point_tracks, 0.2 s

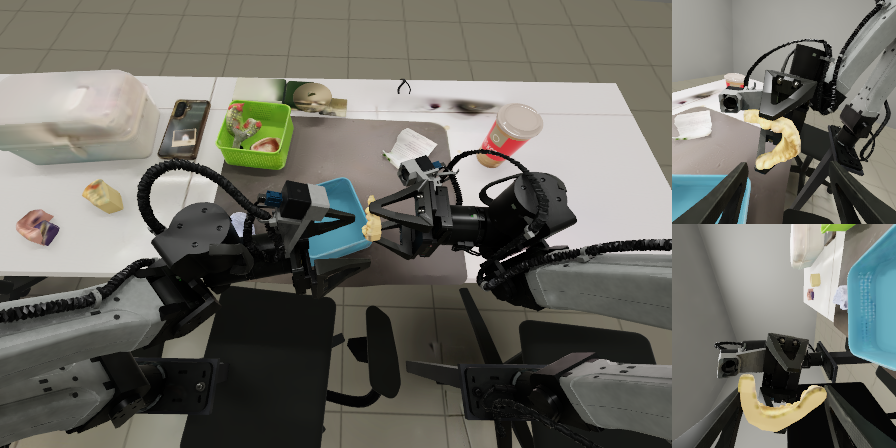R 55 -4 406, -100 -6 1, -1 45 89, 72. L 24 22 393, 97 -15 17, 22 77 -59, 72. Camera 546, 1 -40 -92
0: (459.9, 225.8, 0.405)
1: (379.6, 204.4, 0.365)
2: (370.9, 234.5, 0.447)
10: (264.5, 255.2, 0.373)
11: (362.8, 269.7, 0.365)
12: (345.4, 214.9, 0.420)

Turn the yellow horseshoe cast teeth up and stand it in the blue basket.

0: (459.9, 225.9, 0.405)
1: (379.3, 205.6, 0.368)
2: (371.1, 234.0, 0.445)
10: (271.2, 252.2, 0.368)
11: (371.3, 265.7, 0.359)
12: (352.5, 210.5, 0.413)
